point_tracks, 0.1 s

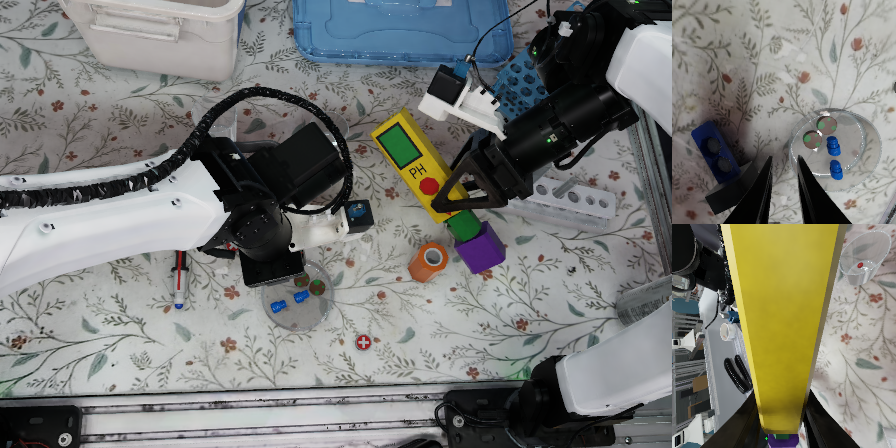R 120 -32 624, -72 48 50, 27 -46 84, 35. L -65 37 690, 12 29 95, 22 93 -31, 23. Camera 694, 11 -34 -93
0: (542.9, 133.9, 0.564)
1: (441.9, 205.5, 0.601)
2: (447.5, 184.8, 0.647)
10: (258.0, 226.1, 0.576)
11: (286.2, 271.0, 0.684)
12: (279.5, 237.7, 0.697)

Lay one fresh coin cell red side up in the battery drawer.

0: (542.8, 133.8, 0.564)
1: (443.7, 198.5, 0.615)
2: (445.7, 191.0, 0.632)
10: (238.8, 213.8, 0.544)
11: (273.4, 269.1, 0.650)
12: (257.3, 219.6, 0.668)
